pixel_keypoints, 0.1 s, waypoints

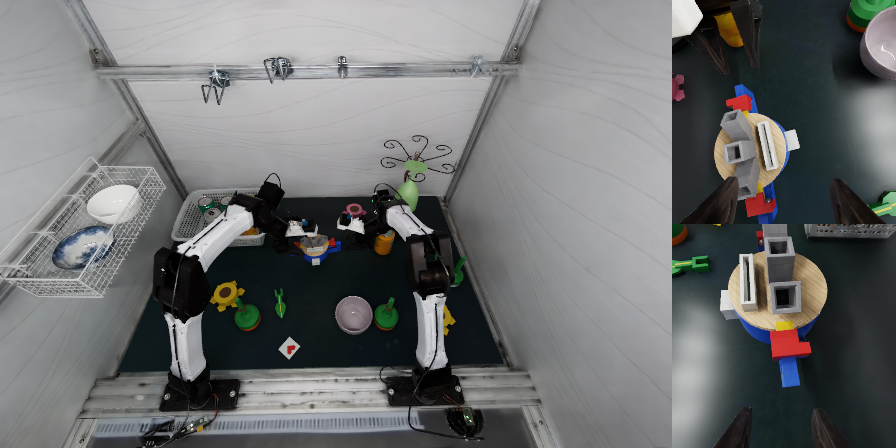R 44 64 969, -72 43 54, 2 -77 64, 41. L -107 64 877, 62 47 63, -14 85 -51, 64. Camera 882, 0 -65 -76

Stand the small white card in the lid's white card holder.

R538508500512543496511518504 L443551398453601427465559436
